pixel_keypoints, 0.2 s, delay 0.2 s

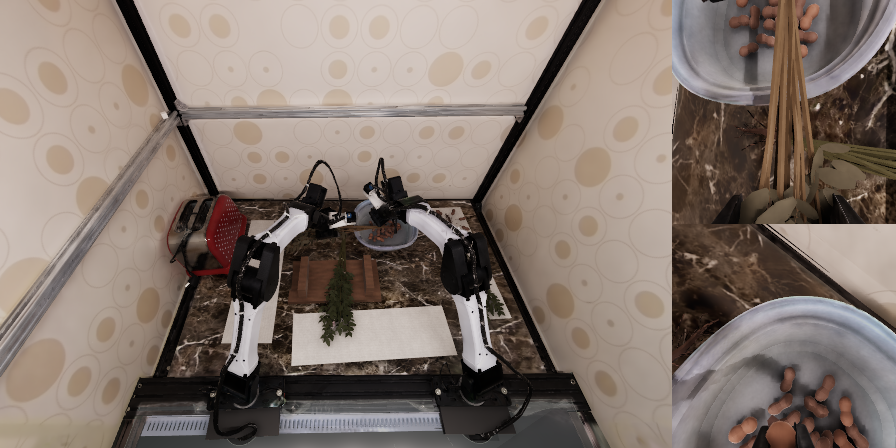R 148 -40 1040, -28 3 96, 78 -57 25, 13. L 0 17 999, 49 23 84, 7 95 -30, 49. Camera 896, 0 -64 -77

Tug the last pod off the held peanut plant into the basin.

R549471504533479505537474502 L482495500501513506499499494
